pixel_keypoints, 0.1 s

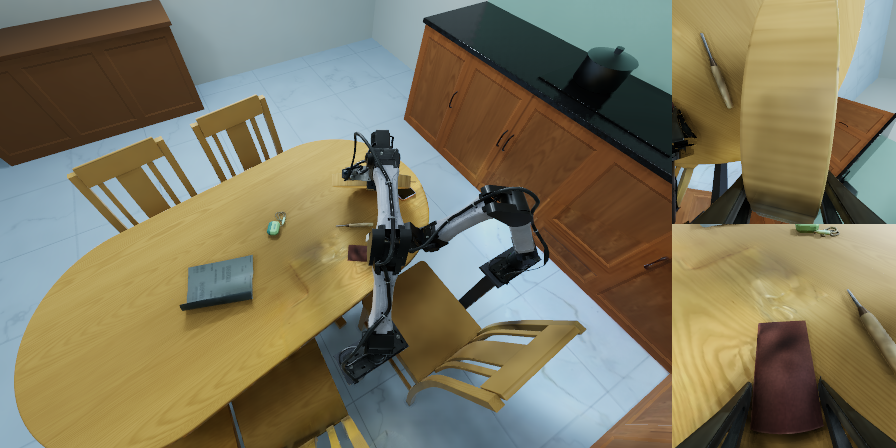R 136 109 1114, -77 25 59, 13 -84 53, 67. L 137 -154 1029, 4 7 100, 2 -100 7, 52. Camera 1007, 0 -55 -84

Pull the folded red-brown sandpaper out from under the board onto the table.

R565536482536559478536533475 L542417491538414490538440495
